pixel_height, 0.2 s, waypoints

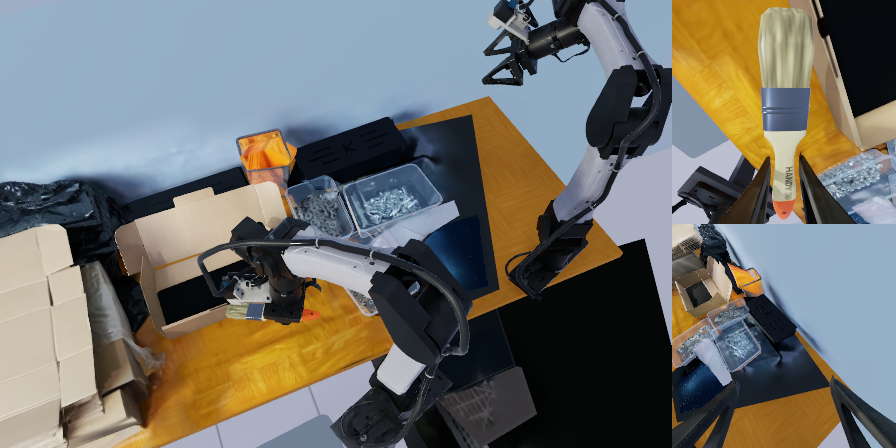R 319 718 900, -77 62 17, 23 3 97, 91. L -94 909 427, -8 100 1, 8 -1 100, 26. Camera 999, 0 82 57, 100 0 0

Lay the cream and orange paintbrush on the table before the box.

R490065282500500500501 L278327082498489504474
